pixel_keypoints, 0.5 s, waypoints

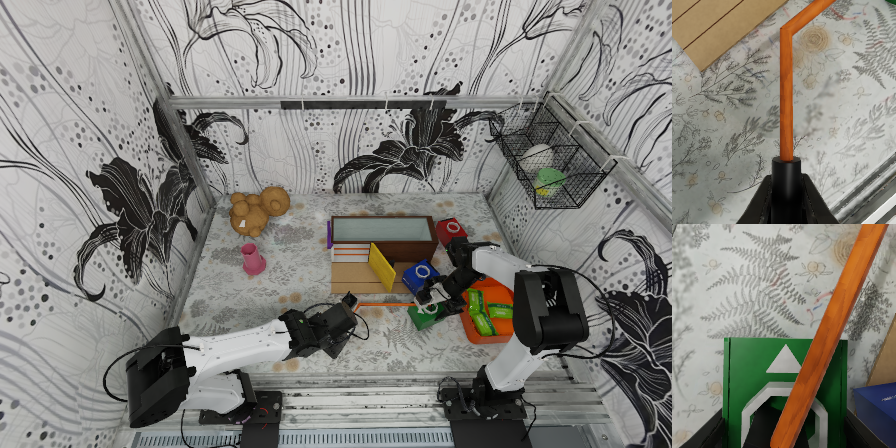R 284 246 905, -40 70 59, -38 -71 60, 68. L 0 293 823, 28 27 92, 77 51 -39, 17. Camera 908, 0 -64 -77

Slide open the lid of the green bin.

R620588500603642503588607497 L473676502492674507486667499
